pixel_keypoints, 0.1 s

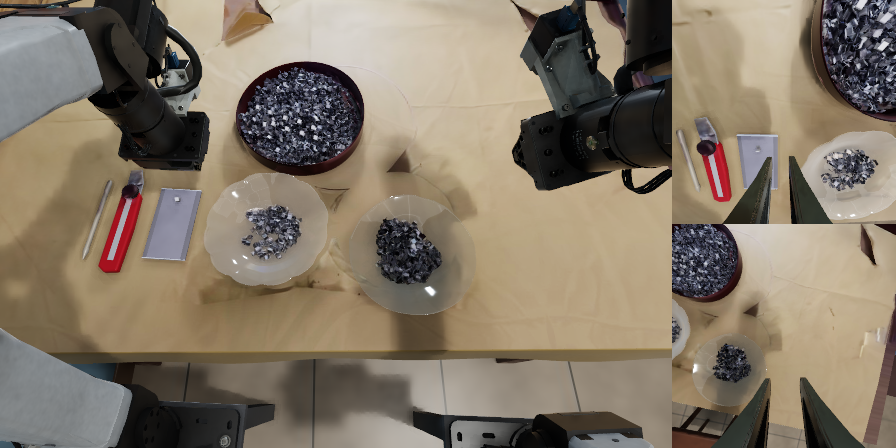R 216 -80 419, -4 -8 100, 96 -29 2, 32. L -211 -88 560, 3 26 97, 100 3 -4, 18. Camera 549, -2 -40 -92

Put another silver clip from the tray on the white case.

R783365500 L346309507396380505368375508
